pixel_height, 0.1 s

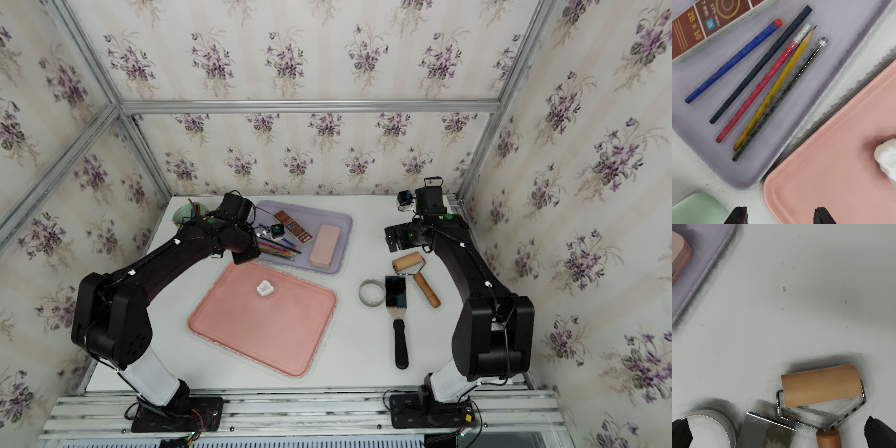R 196 692 545, -15 82 55, 96 -1 27, 84. L -233 731 533, 13 88 46, 33 40 -86, 30. Camera 878, 1 76 65, 100 -1 0

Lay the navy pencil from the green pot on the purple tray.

R403237186500500500501 L242246167506480479500
